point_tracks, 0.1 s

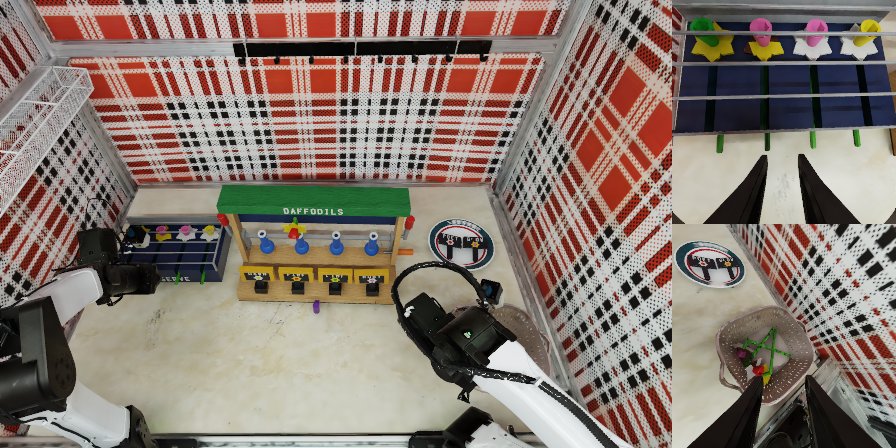R 283 214 704, 64 9 77, 75 16 -64, 44. L -443 130 935, 6 12 99, 100 0 -6, 34. Camera 877, -1 -64 -77
0: (467.7, 353.4, 0.612)
1: (475.5, 336.5, 0.725)
2: (511.3, 349.2, 0.684)
10: (120.8, 279.5, 0.816)
11: (161.9, 278.3, 0.934)
12: (140.1, 278.2, 0.937)

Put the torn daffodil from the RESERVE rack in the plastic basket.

0: (467.8, 353.4, 0.612)
1: (475.7, 336.6, 0.725)
2: (511.3, 349.2, 0.684)
10: (117.3, 280.3, 0.812)
11: (157.0, 278.1, 0.932)
12: (134.3, 278.3, 0.932)
